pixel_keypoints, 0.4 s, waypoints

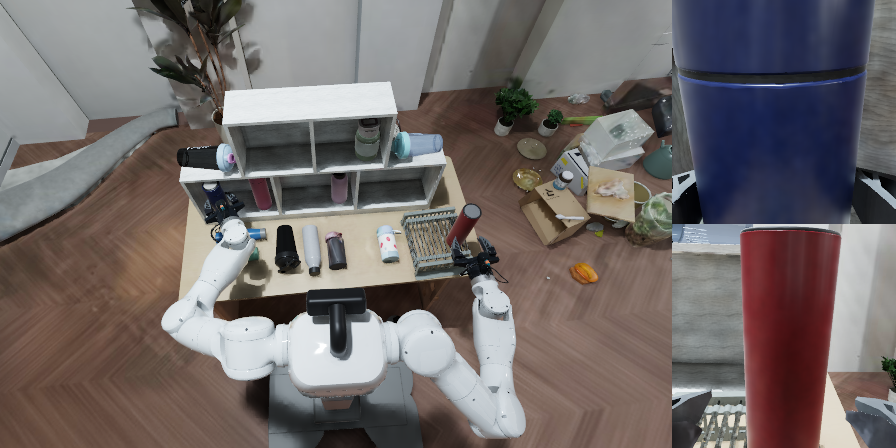R 457 57 1287, -7 -79 60, 100 -7 3, 79. L -449 -97 1409, -48 -62 62, 87 -43 24, 63. Camera 1361, 0 -50 -87

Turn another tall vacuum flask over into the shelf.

R637540534614500531638496532 L385472530381442525370449532
